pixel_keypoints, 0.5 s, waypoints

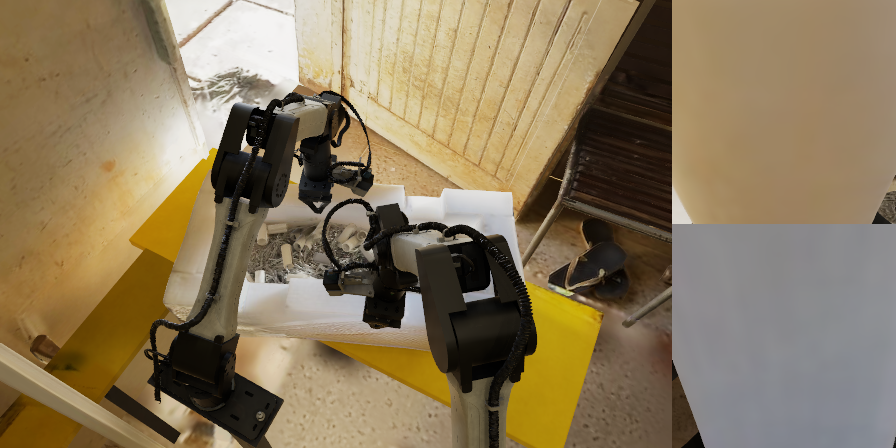R 79 158 938, -15 53 84, 14 -83 55, 69. L -34 -57 1081, 3 58 81, -15 81 -57, 59. Camera 982, 0 -55 -83

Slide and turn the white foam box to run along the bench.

R563589470543654478549621458 L492399486497466498501446475
